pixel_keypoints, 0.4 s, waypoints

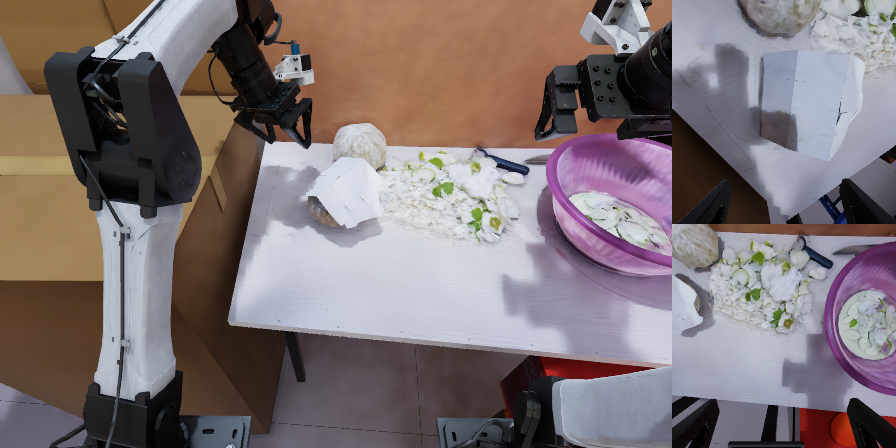R 287 -108 419, 1 24 97, 100 0 -1, 95. L -83 -145 619, 32 59 74, 81 23 -54, 79. Camera 555, -1 -65 -76

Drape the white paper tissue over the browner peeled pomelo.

R840256500 L417279499475377499430367503
